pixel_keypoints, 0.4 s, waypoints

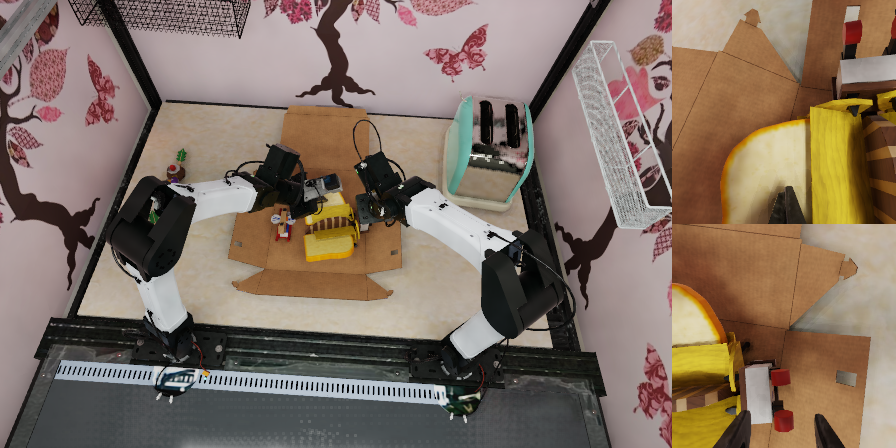R 88 -39 940, -10 0 99, 98 -17 10, 39. L -34 -60 997, 65 9 76, 17 95 -26, 0. Camera 915, 2 -50 -87

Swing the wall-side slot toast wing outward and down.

R549472493524478494551471495 L452454447488470452487458452
